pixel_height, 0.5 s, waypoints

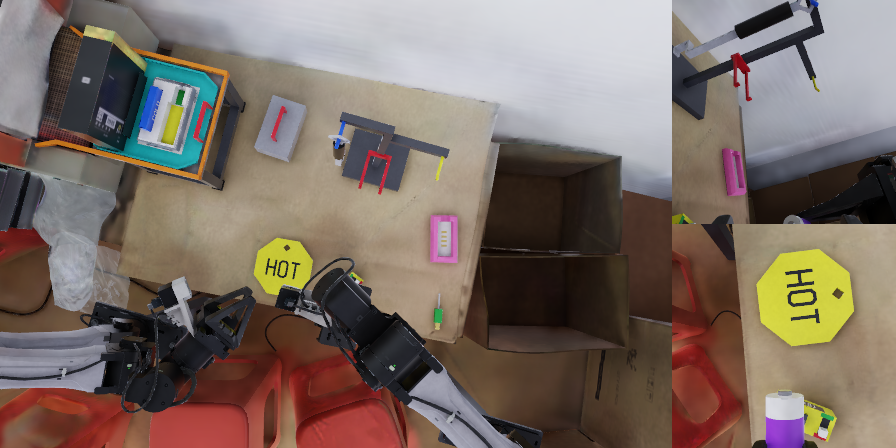R -23 791 -88, -42 90 12, 29 1 96, 15. L -155 771 -79, 70 5 71, 30 -93 -22, 47. Camera 1010, 0 100 6, 100 0 0

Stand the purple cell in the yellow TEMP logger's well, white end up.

R316309237503493507485 L278330229471511463499
